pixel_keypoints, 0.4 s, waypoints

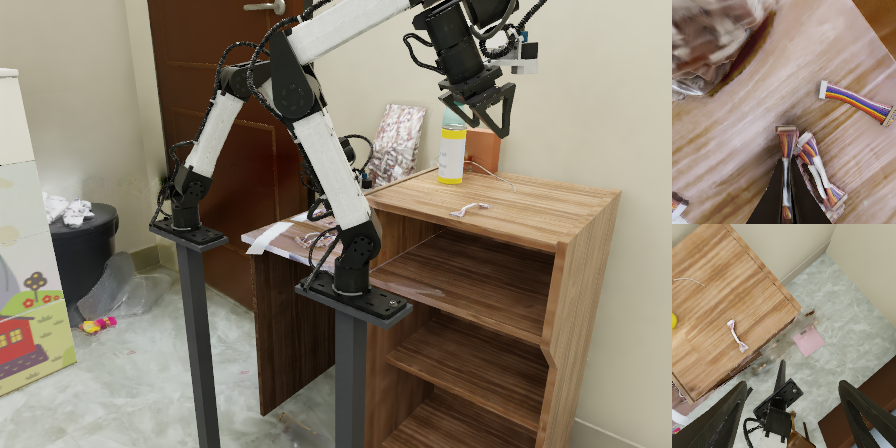R 243 -159 804, 47 79 38, 19 34 -92, 94. L 21 -9 1408, 38 85 36, 18 32 -93, 7. Camera 523, 0 -94 -35

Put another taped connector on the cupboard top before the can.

R622250500 L498375386521440384518439380
